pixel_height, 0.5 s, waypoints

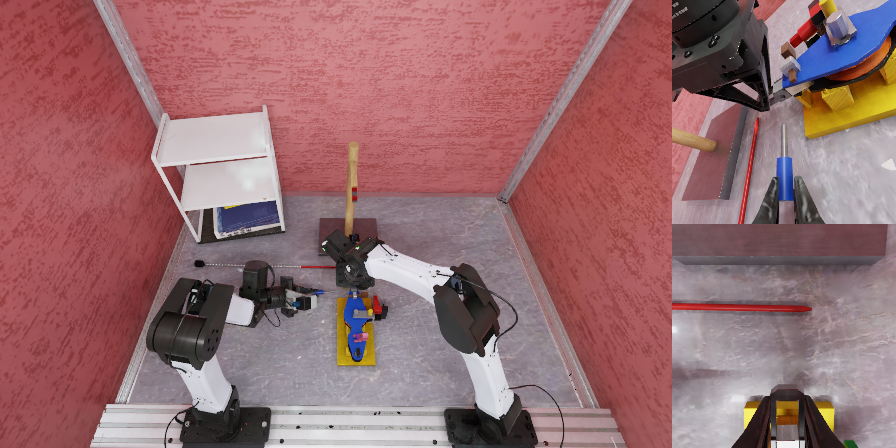R 57 838 473, 1 95 33, 100 -1 1, 24. L -56 837 432, 88 36 32, 2 63 -78, 11. Camera 901, 1 77 63, 100 -1 0

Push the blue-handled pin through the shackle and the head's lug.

R354280063500500500489 L322290065511504500490
